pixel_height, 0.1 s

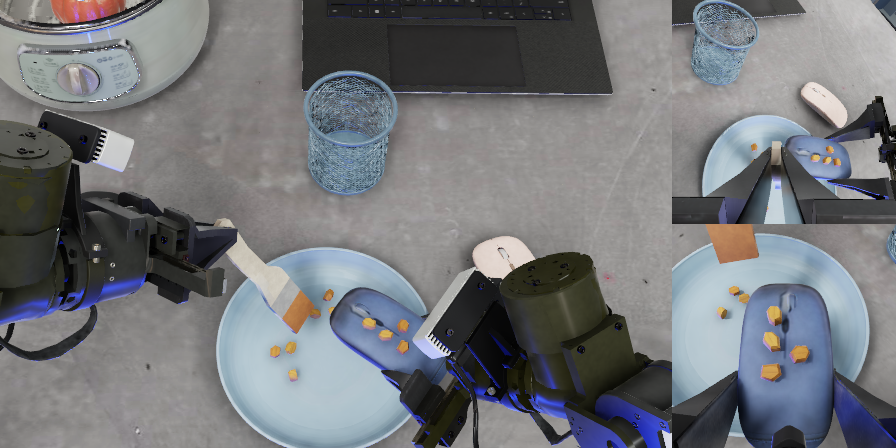R 87 664 266, -57 71 41, 58 0 82, 56. L -66 533 300, 67 57 48, 74 -42 -53, 4. Camera 727, 3 86 51, 100 -3 0

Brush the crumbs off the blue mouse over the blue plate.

R406358064500496500488 L221237194500500500496
